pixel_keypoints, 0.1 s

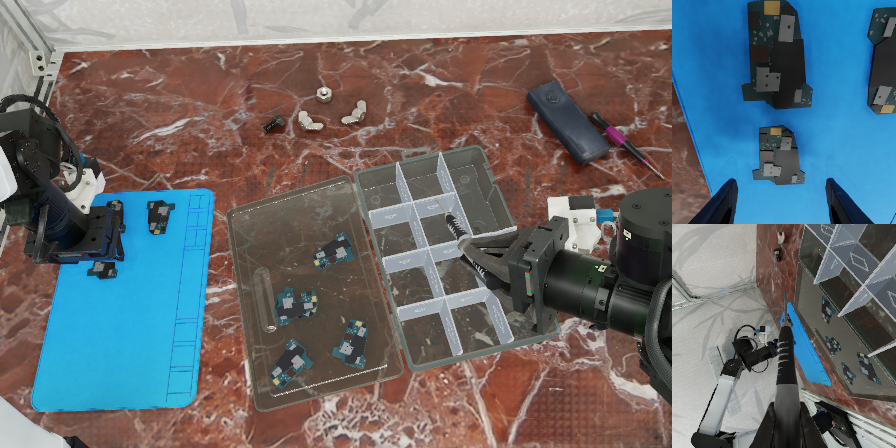R 140 30 568, -73 -23 65, 27 77 58, 13. L -339 46 779, 5 43 90, 100 -5 -3, 59. Camera 726, -6 -46 -89

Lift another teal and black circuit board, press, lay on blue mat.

R752598503633536510635557497 L216490486290541489231545489
